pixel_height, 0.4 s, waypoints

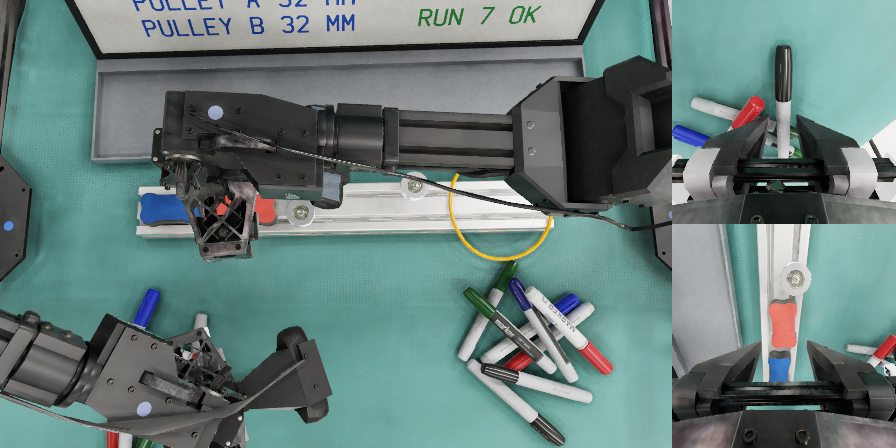R -112 582 143, -1 100 0, 9 0 -100, 52. L -150 659 -73, -17 98 -4, 32 2 -95, 29. Camera 681, -1 98 20, 100 1 0

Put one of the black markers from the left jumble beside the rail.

R237200099500500500501 L208401024499501499471
